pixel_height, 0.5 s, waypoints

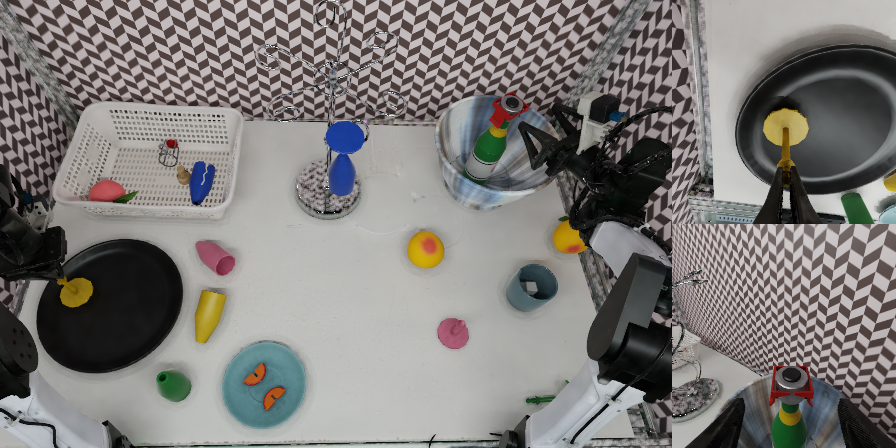R 377 593 548, -53 -2 85, 85 -2 53, 75. L -463 757 318, 3 100 -4, 96 -1 29, 7. Camera 851, 3 87 49, 100 -3 0

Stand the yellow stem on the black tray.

R542120258500500500501 L059274088500500500493
